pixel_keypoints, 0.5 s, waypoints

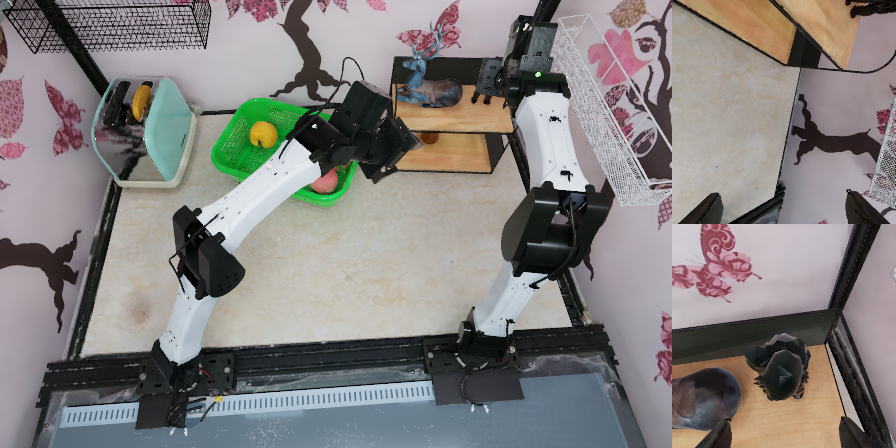R 353 -319 841, 14 -42 90, 99 15 -8, 64. L 138 -138 778, 70 0 72, 59 -58 -57, 70. Camera 882, -1 -48 -88

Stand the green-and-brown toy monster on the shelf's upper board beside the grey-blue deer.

R679290479642279482685286481 L530385500585372498552421502
